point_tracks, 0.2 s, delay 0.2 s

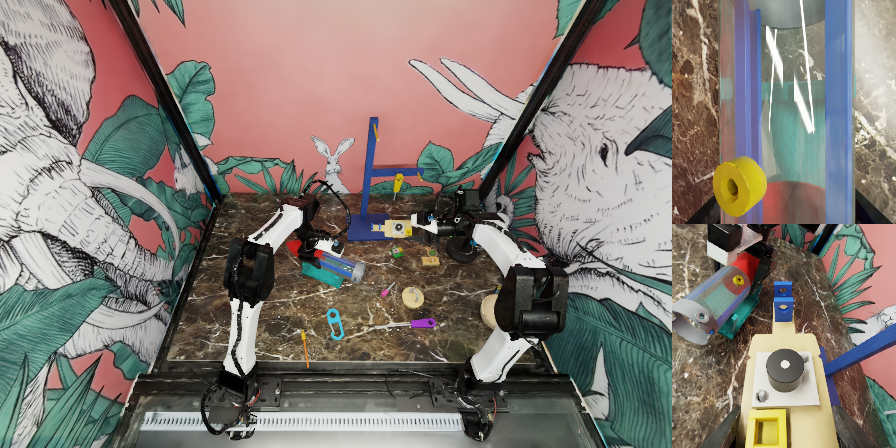R 227 16 858, -84 6 53, 9 -96 25, 56. L -46 115 940, 38 68 63, -42 73 -53, 71. Camera 886, 0 -62 -78
0: (448.8, 227.1, 0.794)
1: (407.9, 241.0, 0.849)
2: (408.5, 217.4, 0.868)
10: (307.0, 234.6, 0.864)
11: (316.6, 268.1, 0.916)
12: (328.3, 247.1, 0.964)

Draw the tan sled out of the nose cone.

0: (448.8, 227.1, 0.794)
1: (408.0, 234.4, 0.854)
2: (408.3, 223.8, 0.863)
10: (306.9, 234.2, 0.863)
11: (315.1, 270.5, 0.909)
12: (329.8, 244.1, 0.969)
